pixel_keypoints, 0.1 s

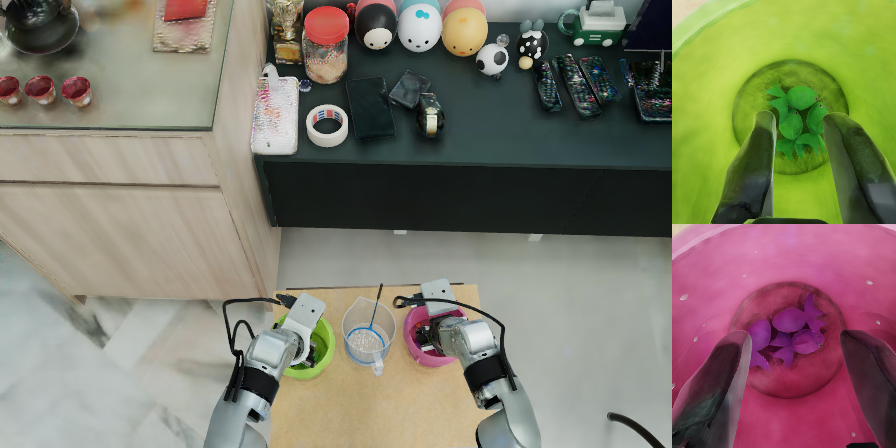R 178 190 1093, -7 8 99, 97 -22 9, 46. L -56 213 1089, 20 14 97, 88 41 -24, 25. Camera 1295, -2 -46 -89

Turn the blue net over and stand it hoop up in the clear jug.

R617669487583663488615651488 L447685487477683489458668488
